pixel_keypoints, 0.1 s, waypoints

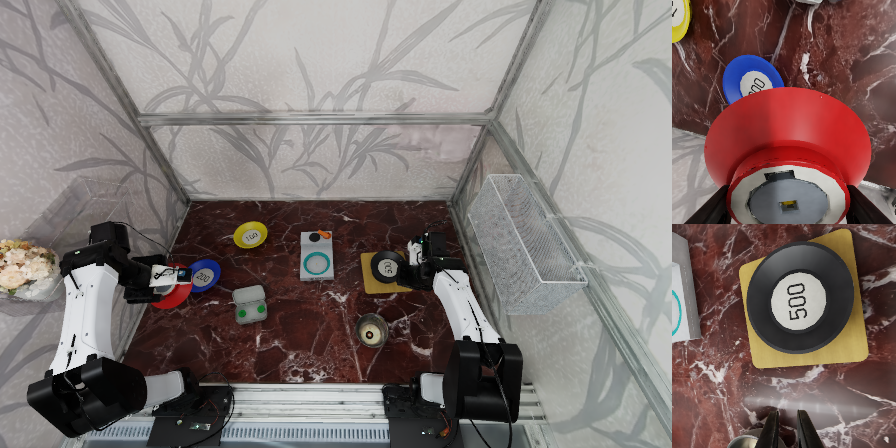R 197 164 864, -27 24 93, 94 28 20, 15. L -470 160 769, 0 37 93, 7 93 -37, 72. Camera 905, -1 -63 -78

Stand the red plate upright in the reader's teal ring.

R585571507552579491565582502 L302565472333594494338547473
